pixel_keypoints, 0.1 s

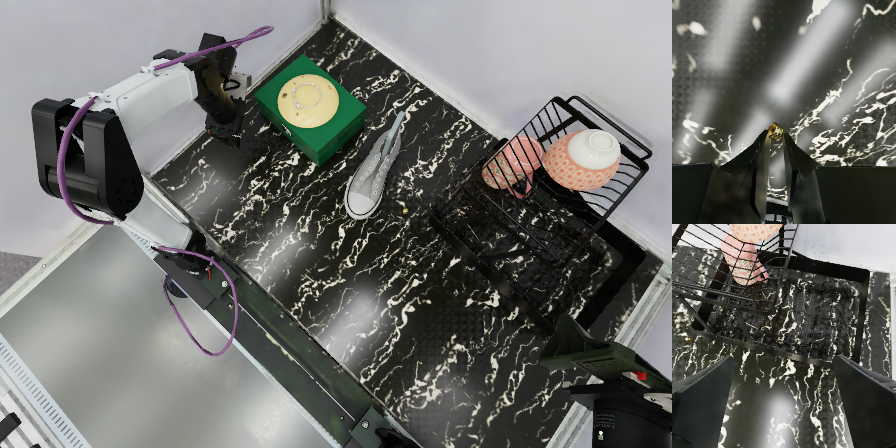R 334 147 392, 47 -71 52, 86 49 -11, 84. L -252 -203 773, 3 10 99, 98 20 -4, 11. Camera 763, 0 -24 -97

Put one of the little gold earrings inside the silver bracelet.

R760826500724641500802706500 L391307422415350433408347434
